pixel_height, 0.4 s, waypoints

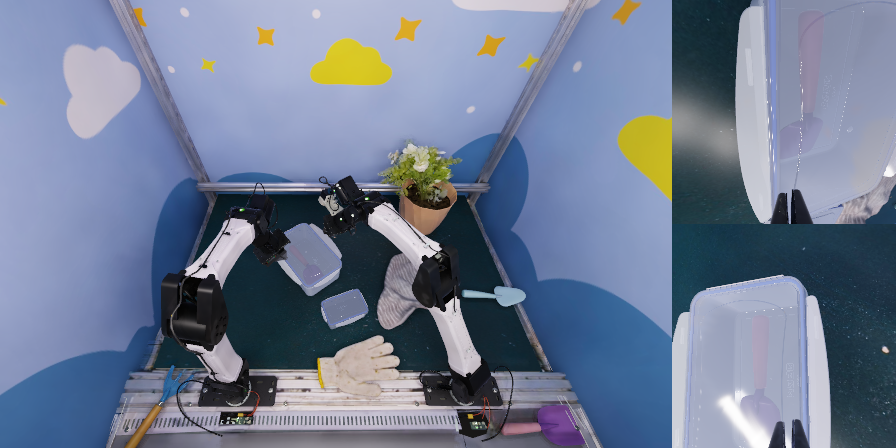R -22 719 563, -53 81 23, 75 33 57, 0. L -153 736 470, 30 94 17, 74 -34 58, 0. Camera 876, 1 77 64, 100 -1 0

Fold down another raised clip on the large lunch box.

R326236131493497499500 L283258137501498505500
